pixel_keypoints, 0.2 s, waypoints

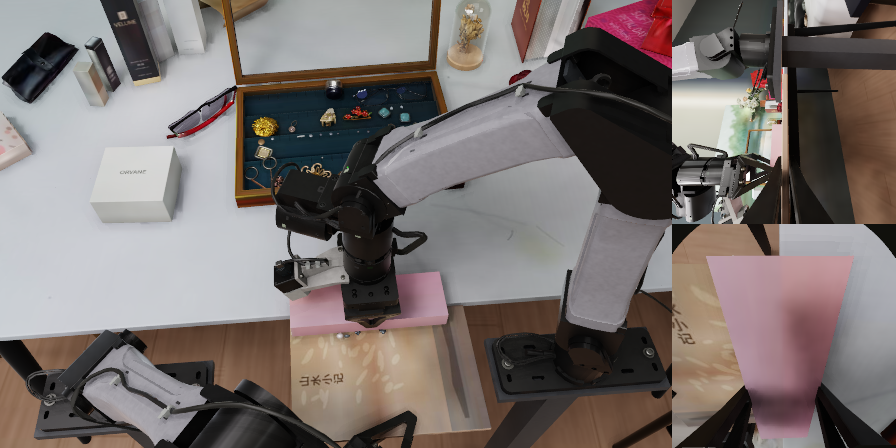R 41 100 773, 4 58 82, -8 -81 58, 65. L 87 245 704, 66 -61 44, 3 61 79, 7. Camera 719, -3 -57 -82

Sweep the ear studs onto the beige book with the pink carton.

R530540500533652504526571499 L507890500570803496572794504
